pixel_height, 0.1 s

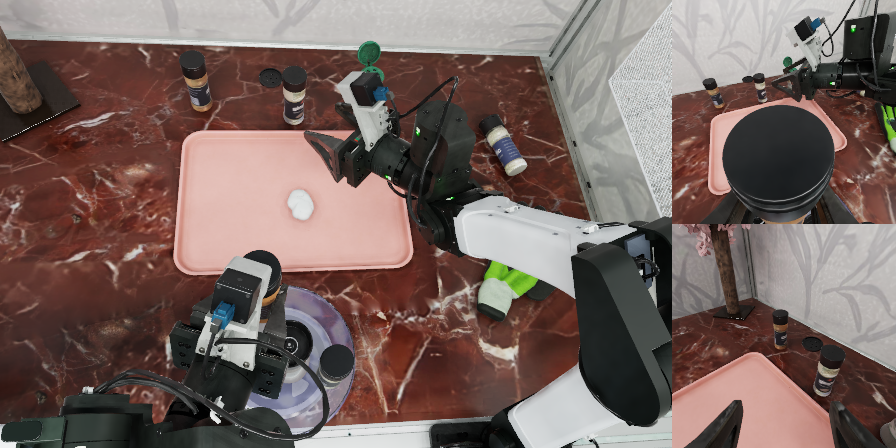R 40 539 422, -75 21 62, 63 -1 77, 63. L -30 463 150, 27 29 92, 96 1 -28, 38. Camera 711, 9 89 44, 100 -10 0

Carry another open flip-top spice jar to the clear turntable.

R327118143501500500501 L238314246503494504462
